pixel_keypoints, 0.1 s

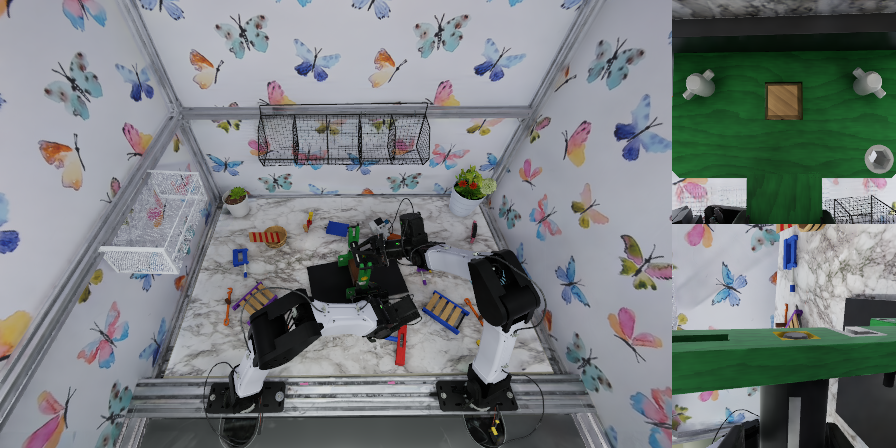R 68 91 880, -96 13 24, 27 54 79, 40. L 84 189 864, -16 -38 91, -98 14 -11, 32. Camera 881, 0 -63 -78

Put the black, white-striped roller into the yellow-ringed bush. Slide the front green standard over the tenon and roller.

R560538502520537499524553506 L534614514520578512526577508
